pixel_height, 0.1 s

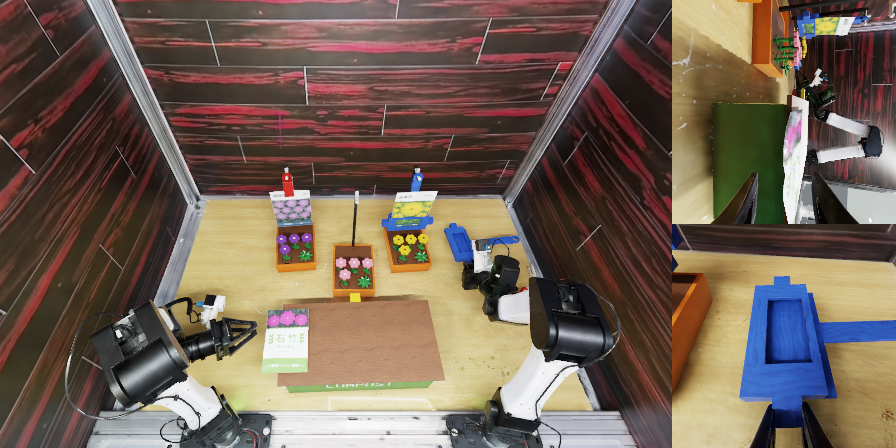R 399 867 546, -6 50 86, 100 -4 9, 19. L -206 790 313, 89 21 41, 22 -97 2, 41. Camera 914, 0 78 63, 100 0 0

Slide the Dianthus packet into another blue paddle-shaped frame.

R469264048500500500488 L251325129504497499499
